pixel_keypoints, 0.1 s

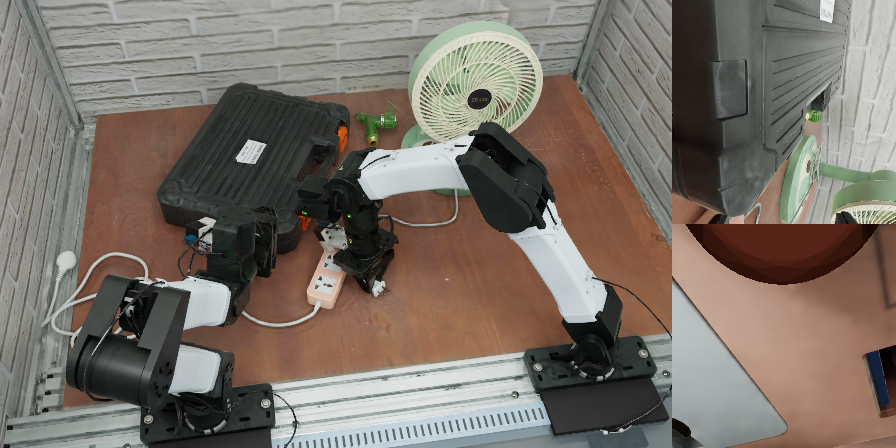R 63 102 1184, 15 72 68, 67 -58 47, 21. L -117 0 1144, 21 -43 88, 9 -89 -45, 51. Camera 993, 0 -64 -77

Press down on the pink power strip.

R527514500532590504538580496 L410554501433495511433516494
